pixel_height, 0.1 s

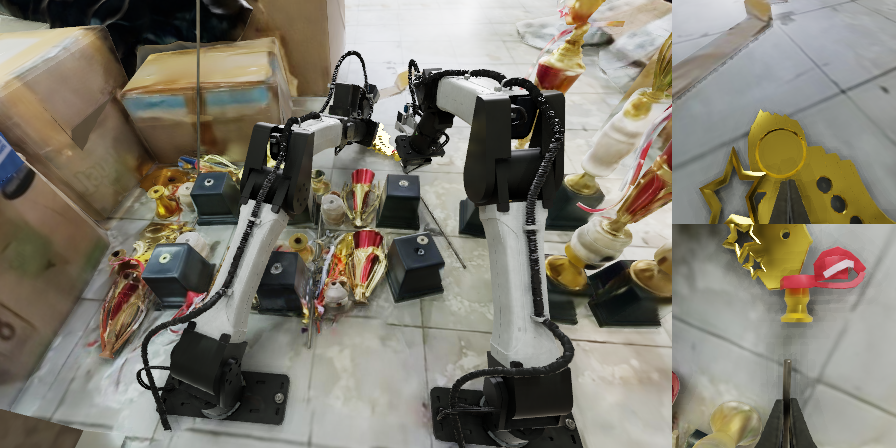R 155 522 595, -20 96 21, 95 14 27, 5. L 73 524 762, 46 53 71, 84 0 -54, 0. Camera 550, -3 78 63, 100 4 0

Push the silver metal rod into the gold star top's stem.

R407169026500500499495 L369135011498500500500
